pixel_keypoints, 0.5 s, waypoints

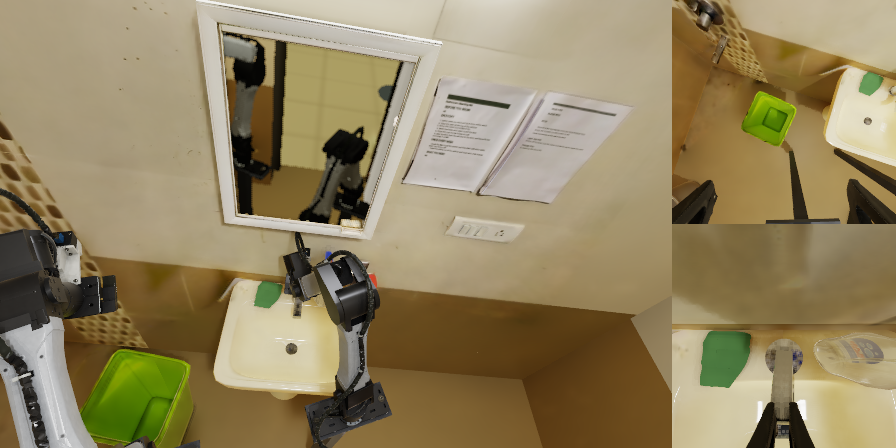R -116 196 1159, -12 11 99, 99 12 11, 12. L -471 139 658, -30 17 94, 94 -11 32, 93. Camera 1177, 16 -64 -75

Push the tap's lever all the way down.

R465602519458598517471600517
